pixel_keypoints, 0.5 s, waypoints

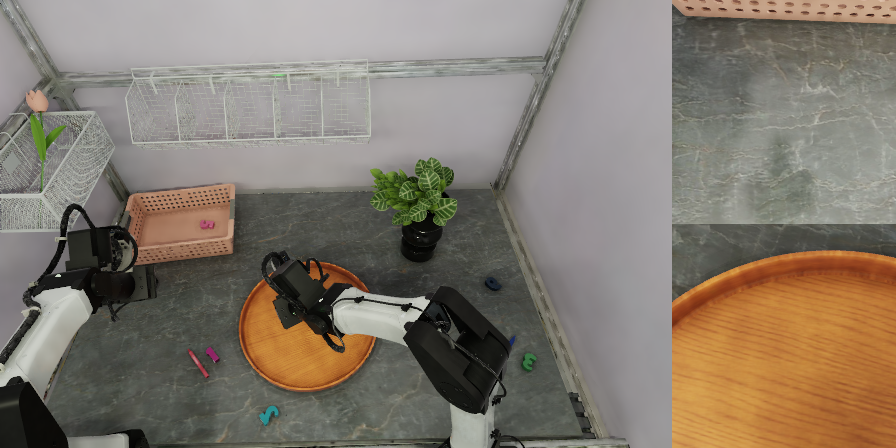R -104 174 894, -37 9 92, 85 -38 38, 32. L -422 130 853, -5 12 99, 99 -15 7, 63. Camera 876, -2 -64 -76

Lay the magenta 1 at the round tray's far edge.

R402678421387697424411670432 L250662412301640430254659416
